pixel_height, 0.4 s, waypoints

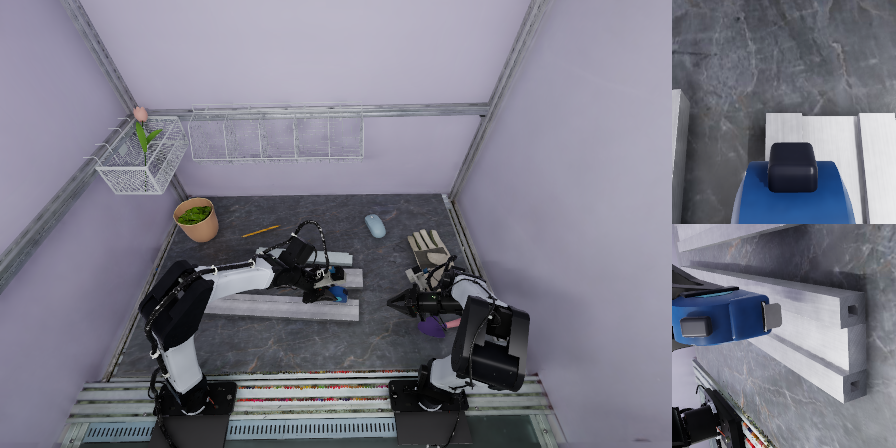R 157 773 341, -87 46 19, 44 89 -12, 0. L -6 801 382, 74 68 -5, -5 -1 -100, 28. Camera 877, 0 77 63, 100 0 0

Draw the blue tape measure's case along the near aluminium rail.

R390303105500500500500 L335294072500500501472
